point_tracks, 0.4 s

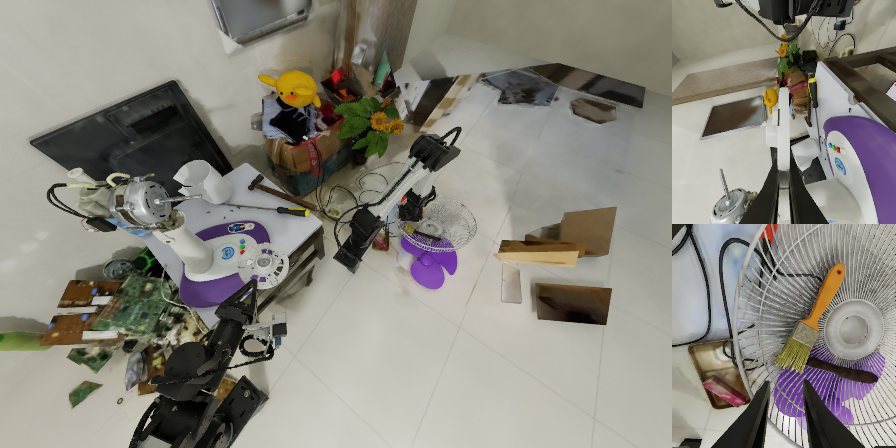R 356 -21 1041, 18 38 91, 97 9 -23, 34. L -197 146 505, 23 -76 61, -21 58 79, 9. Camera 700, 0 -49 -87
0: (411.7, 208.9, 0.932)
1: (402.5, 219.3, 1.047)
2: (414.1, 220.2, 1.035)
10: (225.5, 340.0, 0.431)
11: (253.9, 287.2, 0.516)
12: (252.7, 283.0, 0.493)

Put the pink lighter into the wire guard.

0: (397.3, 215.2, 0.896)
1: (386.3, 229.4, 1.000)
2: (397.0, 226.1, 1.006)
10: (225.5, 340.0, 0.431)
11: (253.7, 286.6, 0.513)
12: (252.9, 283.7, 0.497)
